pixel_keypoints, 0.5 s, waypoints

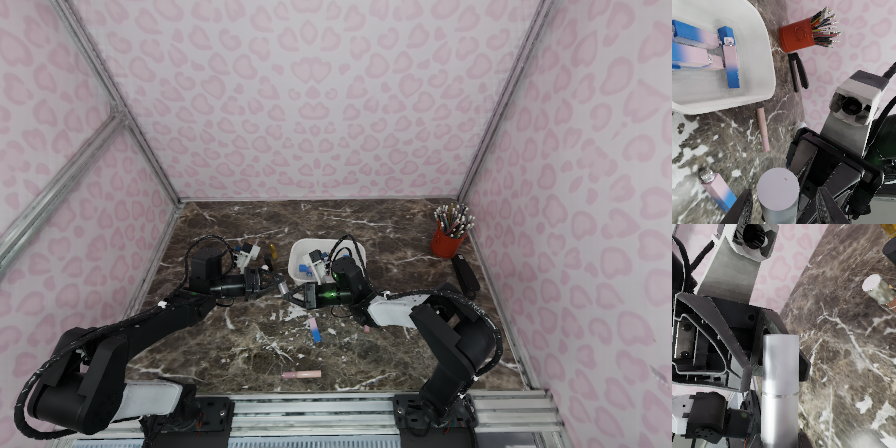R -122 193 797, -96 11 25, 26 18 95, 20. L -157 156 806, 92 -2 40, 34 -46 -82, 40. Camera 885, 1 -64 -77

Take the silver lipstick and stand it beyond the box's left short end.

R497604500453608513456607488 L396593501444580508440589499
